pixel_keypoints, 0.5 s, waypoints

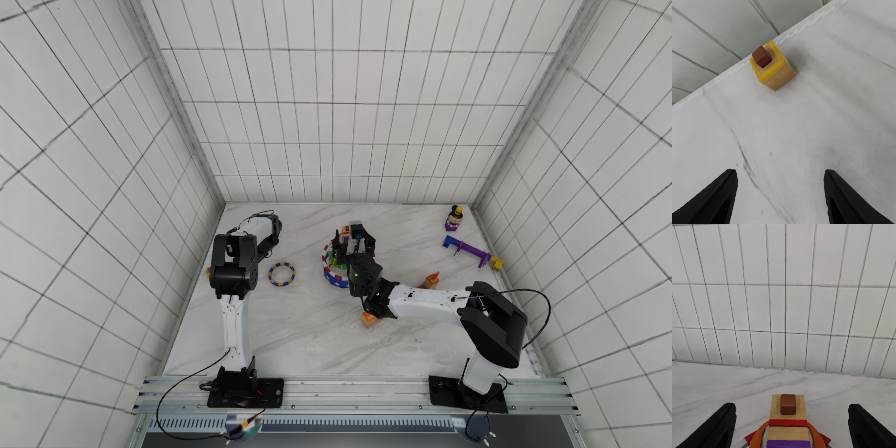R 42 25 802, -11 -76 64, 99 -7 8, 73. L -343 153 966, -70 57 43, 27 -35 90, 55. Camera 893, 0 -65 -76

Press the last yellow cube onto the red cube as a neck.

R521565500498514500531511501 L419538517396547501391574503
